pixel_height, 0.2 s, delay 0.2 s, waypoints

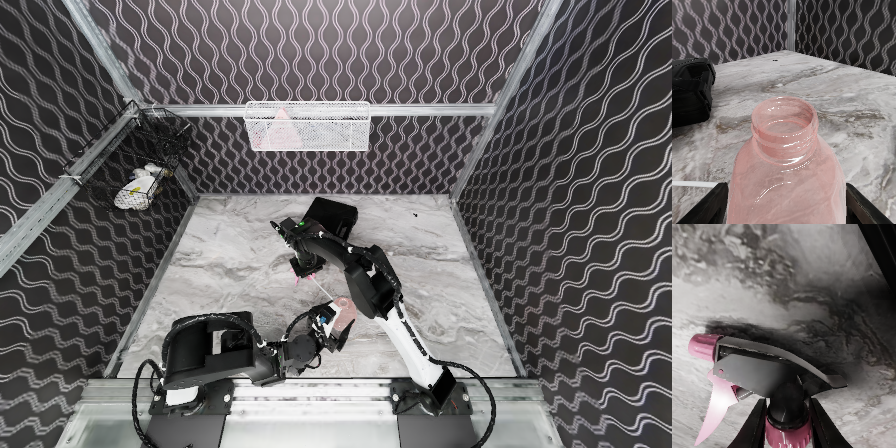R -91 778 409, -2 100 3, 88 0 48, 30. L 13 730 253, 64 19 75, 76 1 -65, 79. Camera 799, 0 78 63, 100 0 0

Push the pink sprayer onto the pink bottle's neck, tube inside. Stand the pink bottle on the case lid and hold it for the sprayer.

R311262081506497511482 L340314073499500500475
